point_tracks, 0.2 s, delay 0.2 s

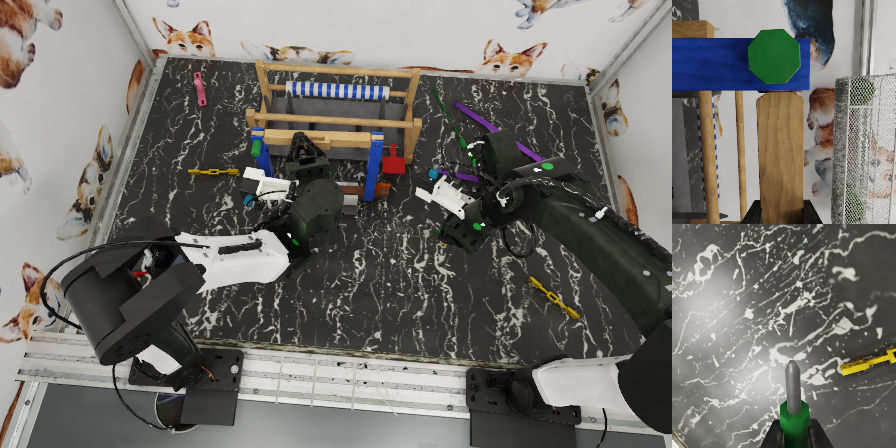R 203 21 737, -31 31 90, 64 -63 44, 12. L -63 -143 704, -23 -88 41, 0 -42 -91, 20. Camera 801, 1 -40 -92
0: (489.3, 213.4, 0.629)
1: (442.2, 241.1, 0.730)
2: (451.3, 229.8, 0.744)
10: (314.7, 201.0, 0.655)
11: (299.4, 135.2, 0.686)
12: (301.2, 149.0, 0.722)

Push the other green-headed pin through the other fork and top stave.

0: (472.7, 193.7, 0.612)
1: (417.2, 218.8, 0.706)
2: (424.5, 215.4, 0.717)
10: (314.7, 201.0, 0.655)
11: (299.8, 138.8, 0.695)
12: (300.7, 145.7, 0.713)
